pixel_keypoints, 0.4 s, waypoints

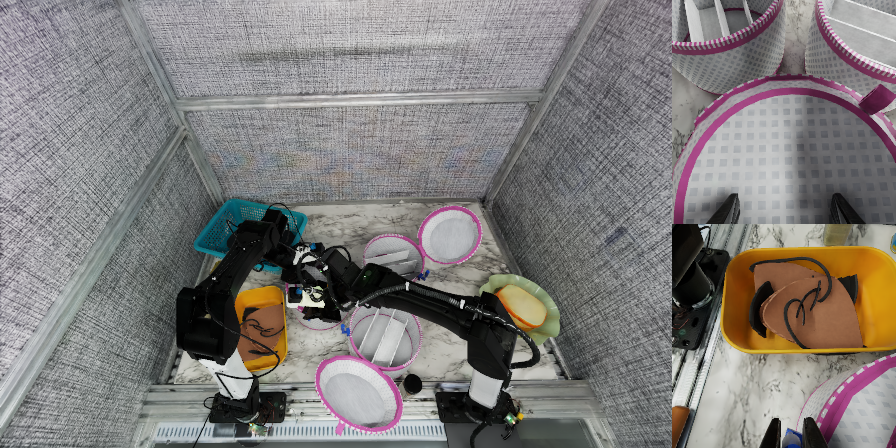R -77 243 752, -68 55 48, -17 -75 64, 10. L -65 145 827, 71 49 51, -7 76 -64, 51. Camera 903, -2 -64 -77

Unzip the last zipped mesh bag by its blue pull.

R534593522504631524502621515 L443556514472601510475567518
